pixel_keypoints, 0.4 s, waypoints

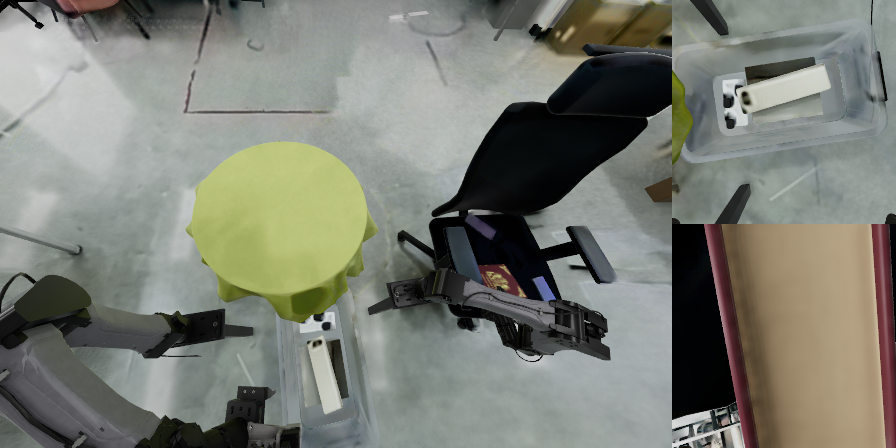R 632 286 947, 18 -62 76, -18 74 65, 82. L -137 400 481, 37 37 85, 3 91 -41, 92. Camera 1473, 8 -42 -90

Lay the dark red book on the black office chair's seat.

R669642510671588490651608508 L388831498431846498436744499
